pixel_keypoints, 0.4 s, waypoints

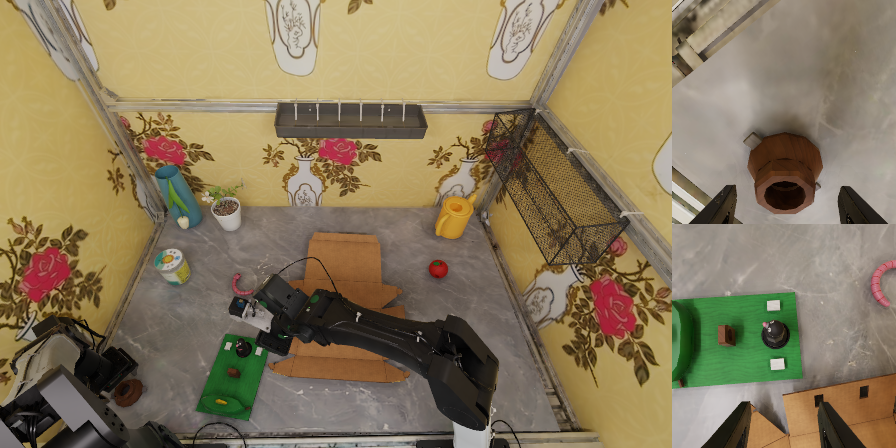R -162 252 732, -56 43 71, 23 -74 63, 42. L -498 369 731, -4 64 77, 55 -63 56, 62. Camera 845, 1 -66 -75

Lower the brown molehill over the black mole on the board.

R466609508436648509448608513 L261722515303725508274769513
